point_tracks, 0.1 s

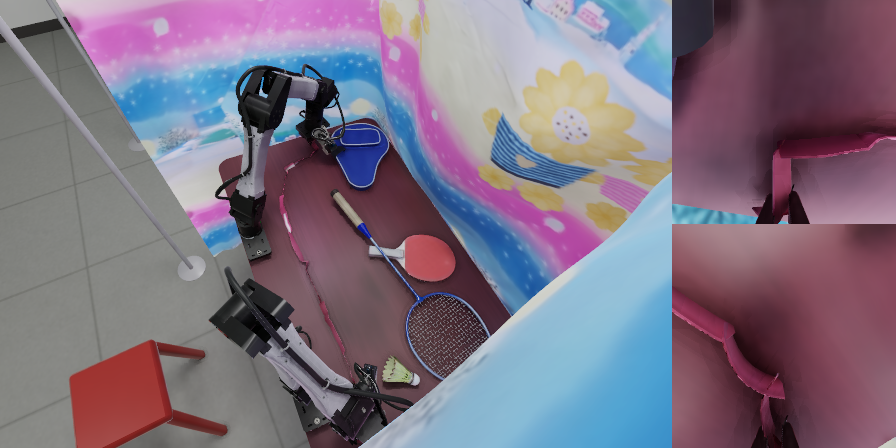R 61 453 823, 17 52 83, 95 13 -28, 6. L -87 -294 1285, -13 40 91, -74 57 -35, 6. Camera 956, 0 -53 -85
0: (356.2, 420.1, 0.723)
1: (357.2, 422.3, 0.827)
2: (368.4, 425.6, 0.820)
10: (313.7, 118.4, 1.176)
11: (308.5, 142.7, 1.280)
12: (314.1, 139.1, 1.289)

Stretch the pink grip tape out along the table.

0: (356.3, 420.0, 0.723)
1: (358.5, 422.7, 0.826)
2: (367.1, 425.2, 0.821)
10: (315.0, 120.6, 1.181)
11: (309.7, 145.1, 1.284)
12: (315.0, 141.9, 1.293)
